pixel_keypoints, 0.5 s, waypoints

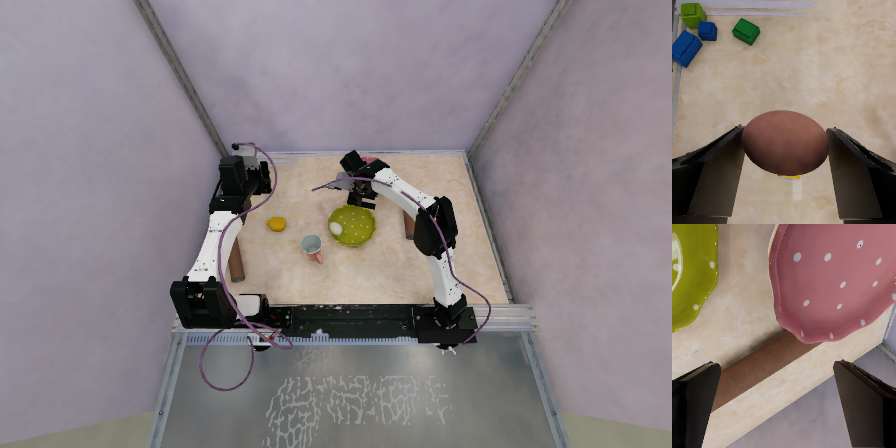R 144 -118 1011, 11 3 99, 21 -98 1, 86. L -256 -148 891, 3 -56 83, 100 0 -4, 58. Camera 965, -3 -49 -87

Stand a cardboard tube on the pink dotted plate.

R561442516546476504569448514 L413459500434434500414434500
